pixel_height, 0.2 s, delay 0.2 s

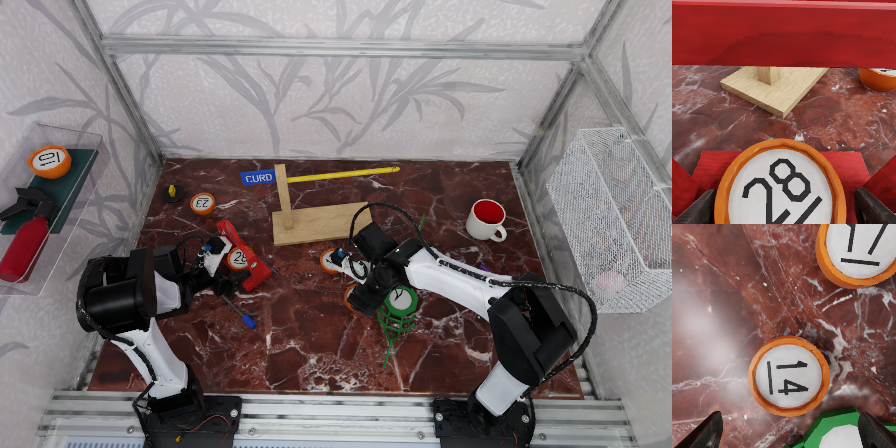R 73 869 403, -26 95 16, 53 0 85, 87. L -243 901 502, 70 35 62, 67 -2 -75, 83. Camera 945, 1 82 57, 100 -1 0

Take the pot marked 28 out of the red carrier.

R365292076500500500501 L239260045501499501499
